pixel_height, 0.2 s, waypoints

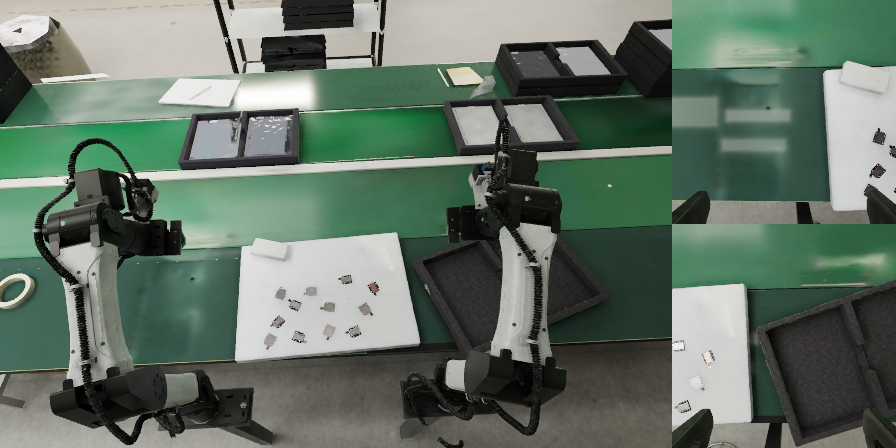R 267 651 432, -2 89 45, 100 1 3, 94. L -389 648 408, -3 89 45, 100 1 4, 94. Camera 958, -2 82 57, 100 3 0

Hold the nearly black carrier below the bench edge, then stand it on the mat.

R475230301498499500500
